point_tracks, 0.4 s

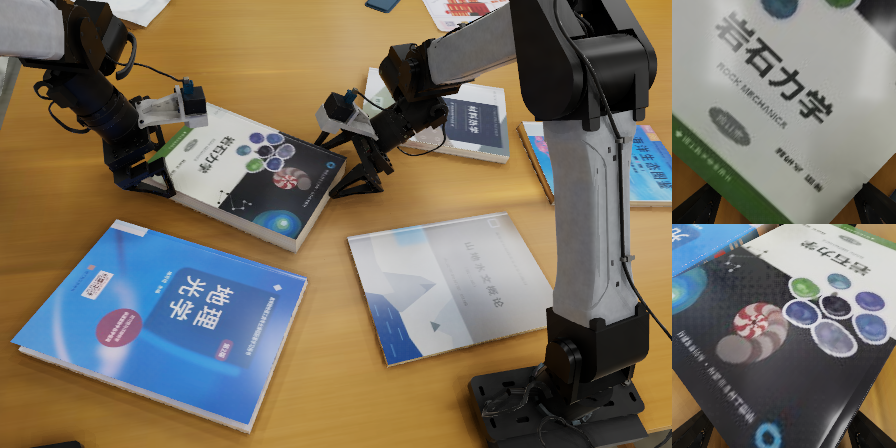R -13 -87 748, -82 50 27, -30 -79 54, 95. L -256 -84 700, 28 48 83, 33 76 -56, 95. Camera 567, 9 -60 -80
0: (392.7, 126.8, 0.715)
1: (338.8, 196.4, 0.717)
2: (317.7, 143.8, 0.778)
10: (107.5, 112.1, 0.600)
11: (167.9, 195.4, 0.668)
12: (157.9, 141.6, 0.732)

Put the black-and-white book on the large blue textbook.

0: (394.1, 137.0, 0.717)
1: (331.5, 197.0, 0.701)
2: (312.2, 140.6, 0.759)
10: (130.8, 112.4, 0.606)
11: (186.9, 197.7, 0.666)
12: (184.3, 143.2, 0.735)
